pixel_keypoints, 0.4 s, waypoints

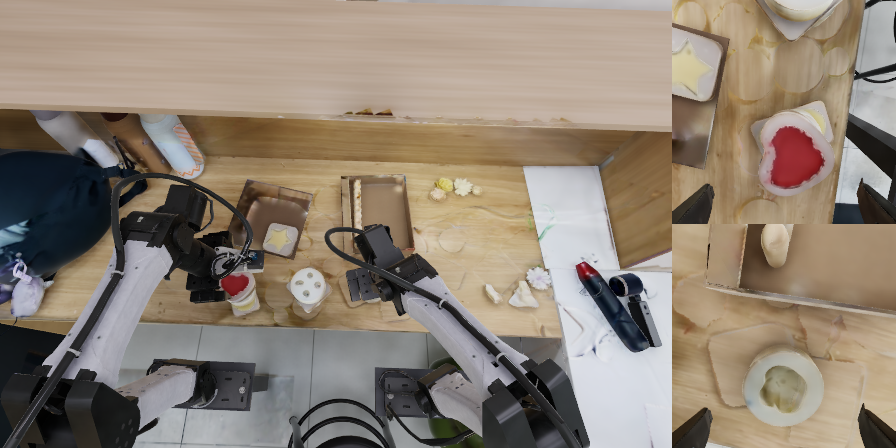R 89 126 798, -6 15 99, 97 -20 9, 92. L -224 104 738, 23 38 89, 3 92 -40, 91. Camera 852, 1 -41 -91

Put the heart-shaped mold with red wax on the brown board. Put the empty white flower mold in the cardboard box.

R547595568514601558560585558 L368568578394633564404556564
